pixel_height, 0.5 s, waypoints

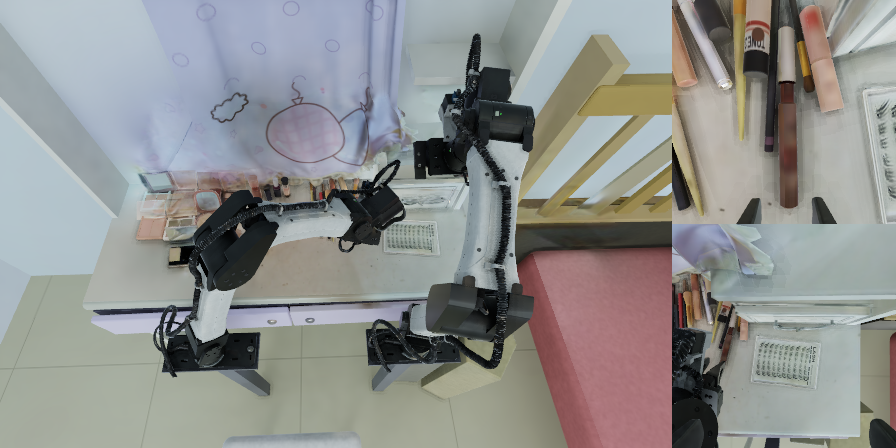R 215 534 461, -3 88 48, 100 0 5, 94. L 70 783 461, 9 87 48, 98 1 -19, 29. Camera 835, 1 85 52, 100 -1 0

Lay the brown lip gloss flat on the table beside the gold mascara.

L360233022501499500499
